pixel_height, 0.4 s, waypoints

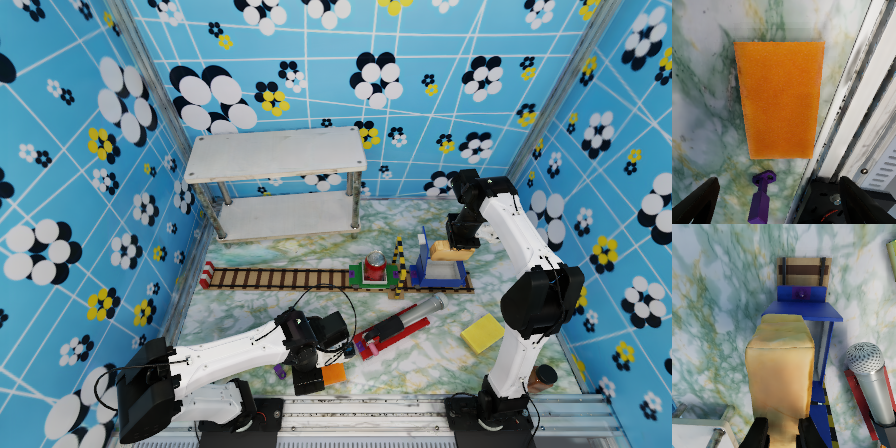R 324 706 498, 0 99 10, -2 10 -99, 20. L -78 815 204, 0 100 1, 21 1 -98, 88. Camera 894, -1 77 64, 100 1 0

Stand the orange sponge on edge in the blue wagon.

R447247177500500500493 L308368079500501500501
